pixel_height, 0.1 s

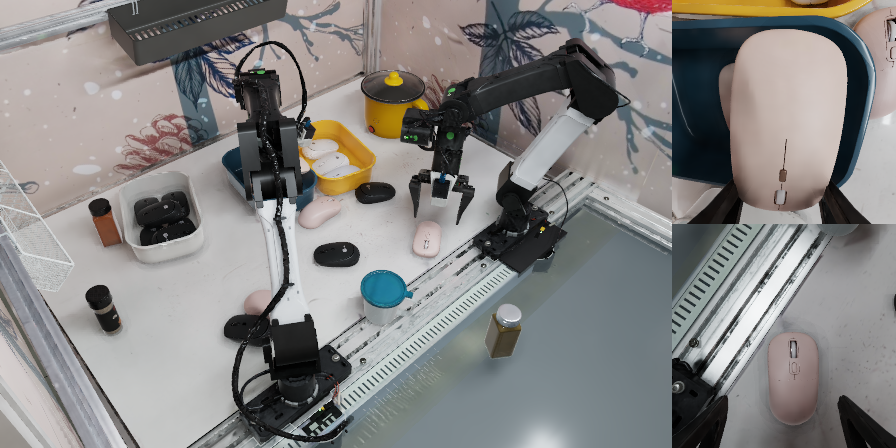R 209 781 870, -12 88 -46, -96 0 26, 86. L -153 751 985, -1 98 18, 55 15 -82, 55. Camera 859, 0 68 73, 100 1 0

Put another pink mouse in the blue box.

R437215078500500500501 L271170113500498498487
